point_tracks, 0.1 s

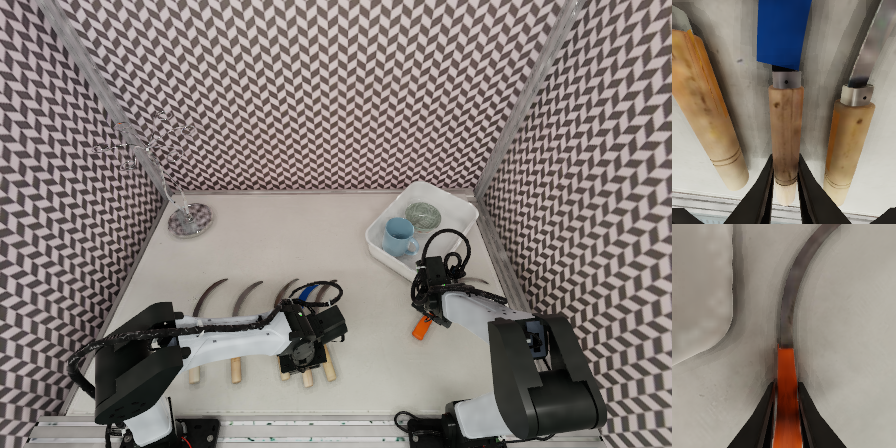R 271 232 817, 26 32 91, 80 46 -39, 22. L -77 341 732, -1 61 79, 97 -19 15, 23. Camera 798, -1 -63 -78
0: (436.1, 304.7, 0.708)
1: (426.9, 303.7, 0.825)
2: (441.0, 312.3, 0.809)
10: (300.7, 348.4, 0.637)
11: (313.3, 359.5, 0.736)
12: (296.3, 364.0, 0.729)

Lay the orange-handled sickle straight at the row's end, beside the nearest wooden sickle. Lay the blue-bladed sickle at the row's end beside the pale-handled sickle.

0: (438.5, 303.3, 0.698)
1: (432.6, 304.6, 0.812)
2: (439.4, 308.8, 0.804)
10: (299.8, 346.5, 0.628)
11: (308.2, 359.2, 0.725)
12: (300.1, 361.3, 0.722)
